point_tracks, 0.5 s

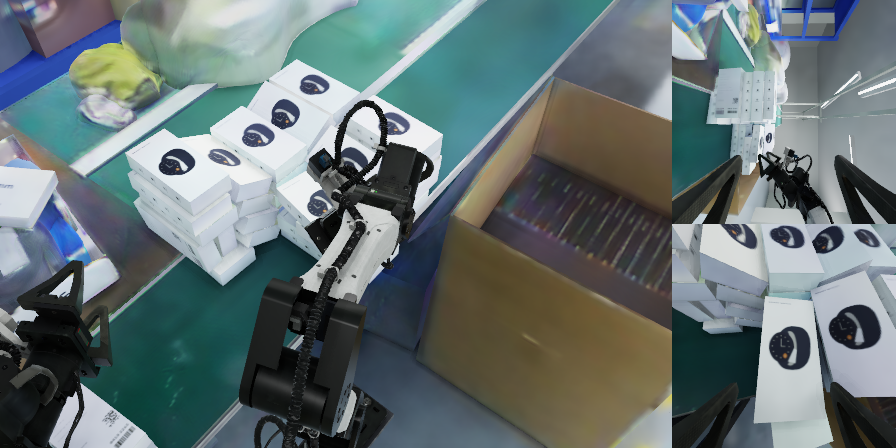R 3 -11 971, -37 -5 93, 76 -59 27, 93. L -311 86 768, 13 -76 64, -1 -65 -76, 94. Camera 912, -1 -63 -78
0: (370.0, 220.4, 0.859)
1: (310.4, 238.4, 0.955)
2: (364.9, 196.7, 0.986)
10: (46.0, 381.5, 0.691)
11: (71.7, 265.8, 0.725)
12: (101.0, 317.2, 0.811)

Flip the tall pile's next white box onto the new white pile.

0: (373.2, 215.1, 0.855)
1: (311.6, 233.0, 0.950)
2: (367.4, 192.1, 0.982)
10: (45.9, 381.5, 0.691)
11: (71.6, 265.8, 0.725)
12: (101.0, 317.1, 0.811)
